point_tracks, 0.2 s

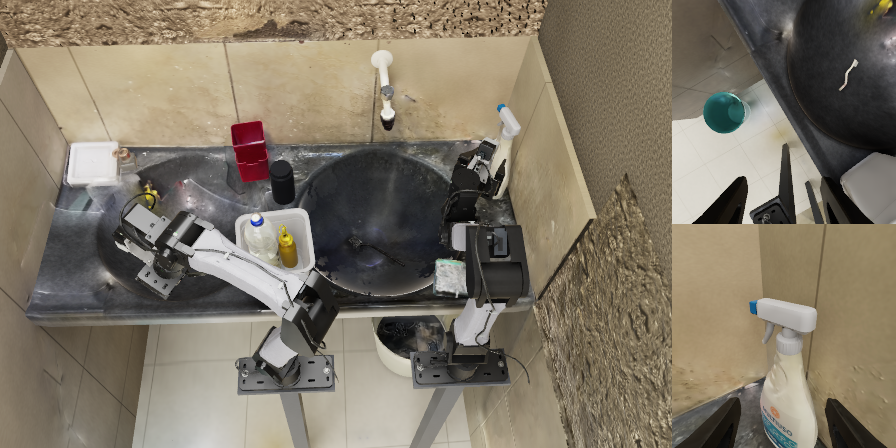R 353 -151 1381, 54 -69 49, 84 45 -29, 61. L -339 103 1184, -36 33 87, 47 -74 48, 54. Camera 1290, 0 -54 -84
0: (467.2, 192.6, 1.322)
1: (473.6, 150.6, 1.393)
2: (506.1, 165.5, 1.369)
10: (171.4, 259.4, 1.080)
11: (175.1, 261.8, 1.202)
12: (152.3, 291.2, 1.167)

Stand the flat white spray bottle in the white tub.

0: (468.5, 188.8, 1.330)
1: (475.3, 146.5, 1.398)
2: (508.0, 161.5, 1.374)
10: (171.4, 259.5, 1.080)
11: (175.4, 261.5, 1.202)
12: (152.1, 291.4, 1.167)
